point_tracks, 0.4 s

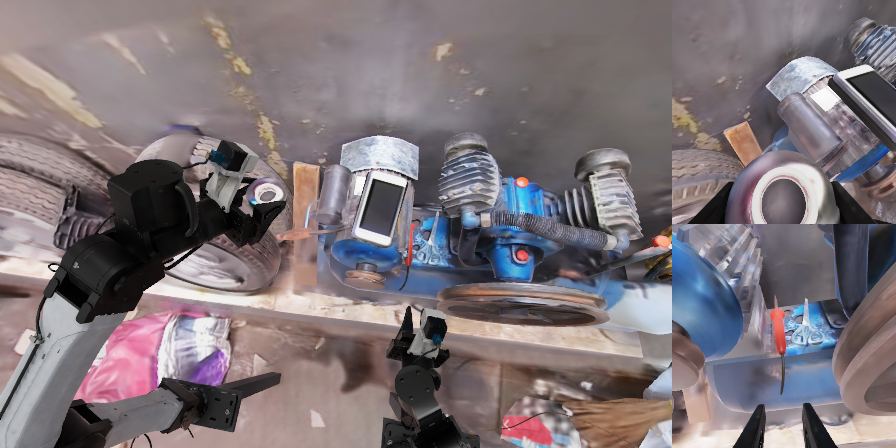R 165 185 633, 15 -71 69, 98 20 -1, 28. L -119 -49 519, 61 -39 69, 74 60 -31, 67. Camera 1580, -7 -38 -92
0: (417.7, 375.0, 0.550)
1: (404.4, 311.6, 0.633)
2: (427.4, 316.4, 0.632)
10: (200.9, 222.5, 0.436)
11: (283.2, 210.0, 0.505)
12: (248.9, 181.0, 0.532)

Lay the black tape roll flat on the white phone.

0: (417.9, 375.0, 0.550)
1: (404.6, 311.7, 0.633)
2: (427.2, 316.4, 0.632)
10: (237.3, 219.7, 0.425)
11: (312.7, 202.6, 0.494)
12: (285.9, 178.5, 0.513)
